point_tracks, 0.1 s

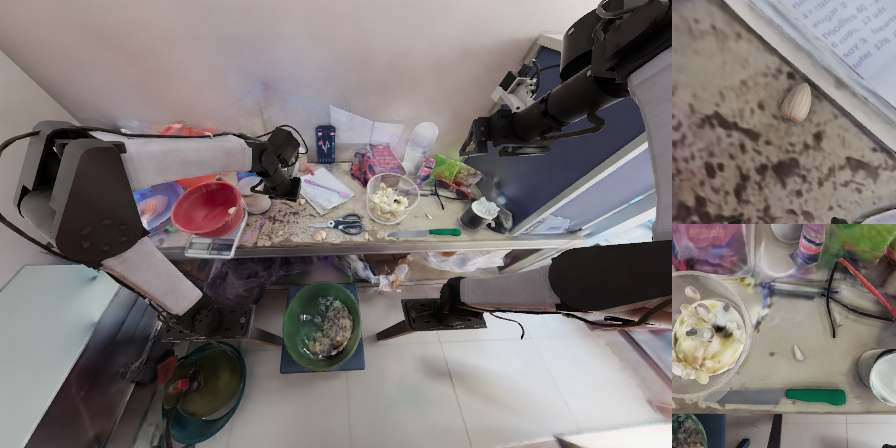R 334 -164 421, -4 8 100, 100 -1 4, 92. L -150 -89 623, 6 23 97, 98 15 -10, 41. Camera 555, 2 -58 -82
0: (546.9, 115.4, 0.302)
1: (460.6, 150.4, 0.419)
2: (508.8, 151.0, 0.424)
10: (277.6, 180.6, 0.506)
11: (299.7, 198.4, 0.620)
12: (282.0, 195.8, 0.626)

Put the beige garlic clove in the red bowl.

0: (546.9, 115.4, 0.302)
1: (460.6, 150.4, 0.419)
2: (508.8, 151.0, 0.423)
10: (282.6, 178.9, 0.514)
11: (302.7, 194.1, 0.631)
12: (284.6, 192.3, 0.634)
